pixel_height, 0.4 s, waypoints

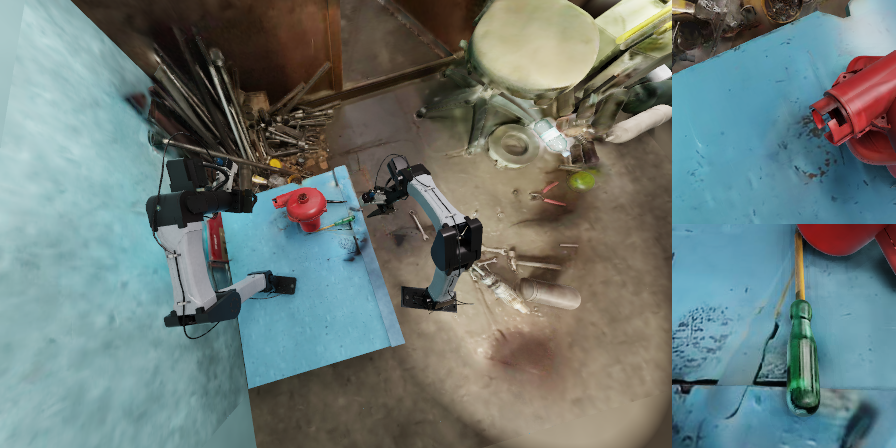R 69 756 246, -72 65 -25, -31 2 95, 54. L -343 580 238, 6 90 44, 99 0 -12, 92. Camera 885, -7 97 24, 100 7 0

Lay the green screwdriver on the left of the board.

R348218050499501500501
